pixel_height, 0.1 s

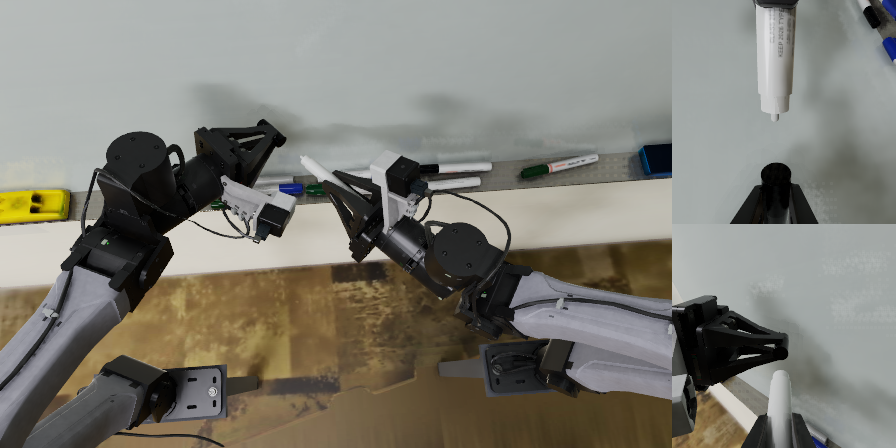R -6 569 228, -75 0 66, 64 26 72, 16. L -97 569 291, 69 29 67, -18 96 -22, 17. Camera 811, -1 96 29, 100 1 0

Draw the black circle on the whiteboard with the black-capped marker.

R335184241500499500484 L269140241500500500483
